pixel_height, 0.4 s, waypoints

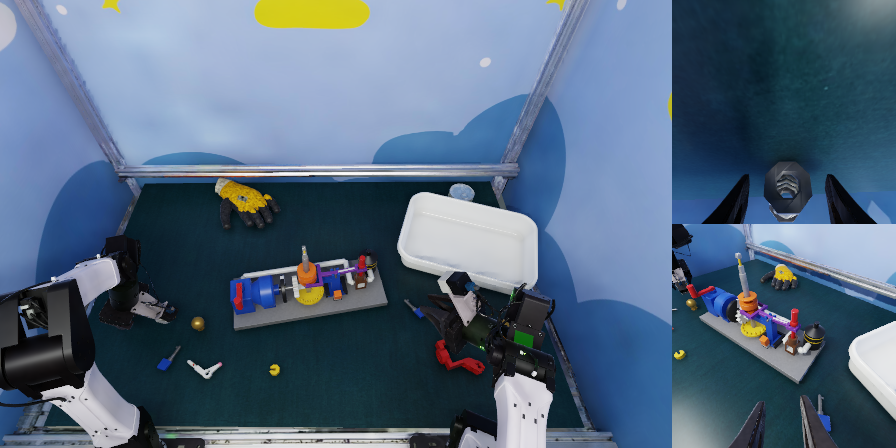R 186 685 357, -66 37 65, 70 1 71, 24. L -508 858 421, -35 94 5, -15 -1 -99, 55. Camera 883, 0 77 64, 100 0 0

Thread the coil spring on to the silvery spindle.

R430306196499500500501 L127315022501500499499
